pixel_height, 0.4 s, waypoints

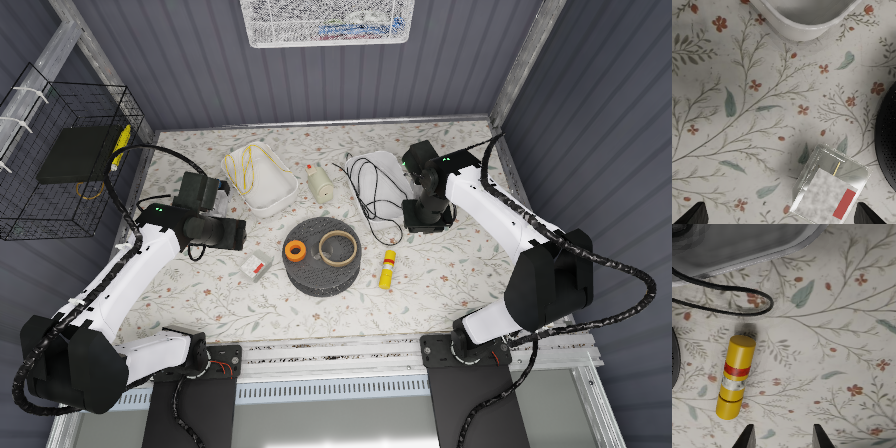R 185 735 418, -3 100 7, 100 3 4, 29. L -261 738 407, 10 91 40, 99 -5 -14, 76. Camera 871, -1 86 51, 100 1 0

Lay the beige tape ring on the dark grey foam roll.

R424227143505499502501 L228236133499501501499
